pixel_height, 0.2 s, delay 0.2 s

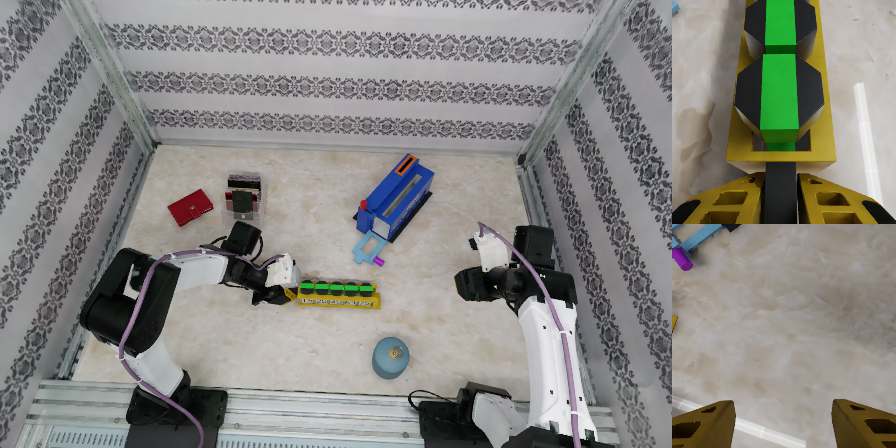R 293 779 358, -16 87 47, 96 3 27, 46. L -97 918 386, 73 68 -5, -3 -4 -100, 12. Camera 954, 1 85 53, 100 -1 0

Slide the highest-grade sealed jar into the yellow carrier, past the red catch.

R480279183501506496501 L290283094498496497488
